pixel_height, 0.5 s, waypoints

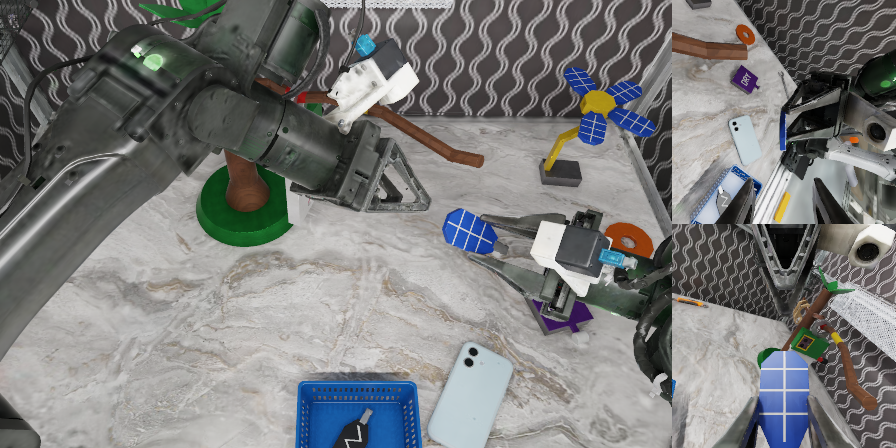R 151 420 274, -89 9 44, 35 -47 81, 35. L 65 369 284, 82 57 -4, 44 -67 -60, 41. Camera 714, 1 82 57, 100 -1 0

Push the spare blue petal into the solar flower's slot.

R487237297501500501465 L404199346500500500499
